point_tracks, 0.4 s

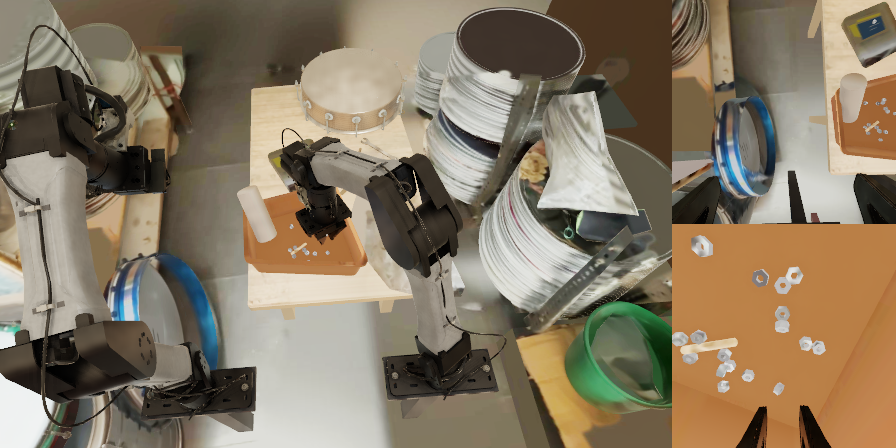R -22 30 911, 4 59 81, 87 -42 27, 23. L -328 -70 679, -1 9 100, 100 -8 2, 92. Camera 833, -1 -54 -84
0: (322.7, 203.3, 0.815)
1: (317.5, 241.5, 0.906)
2: (334.4, 233.3, 0.917)
10: (96.6, 164.6, 0.559)
11: (172.1, 178.9, 0.680)
12: (104.0, 184.3, 0.678)

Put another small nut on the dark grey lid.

0: (322.8, 211.3, 0.822)
1: (319.2, 249.8, 0.911)
2: (336.4, 241.3, 0.922)
10: (96.5, 164.5, 0.559)
11: (172.1, 178.8, 0.680)
12: (104.0, 184.1, 0.678)
